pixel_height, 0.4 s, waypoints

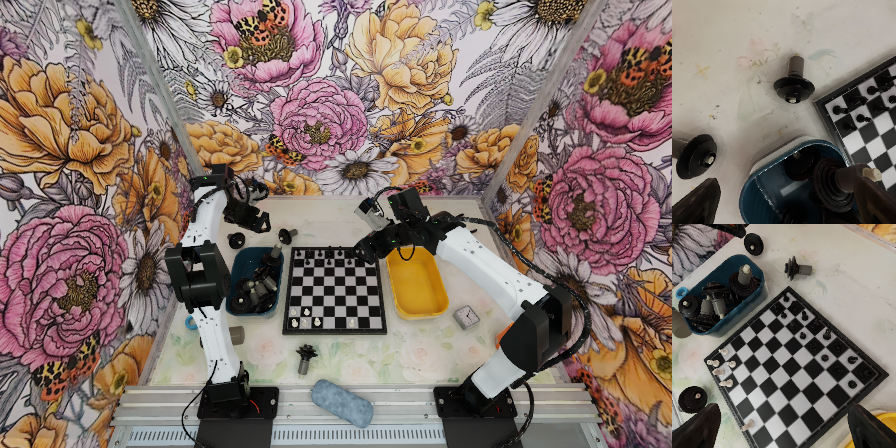R 81 648 470, -62 72 31, 62 21 76, 91. L -251 721 598, 31 91 27, 87 -16 -46, 92. Camera 887, 1 77 64, 100 -1 0

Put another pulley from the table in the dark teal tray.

R361236259510498509501 L268227132488512502500
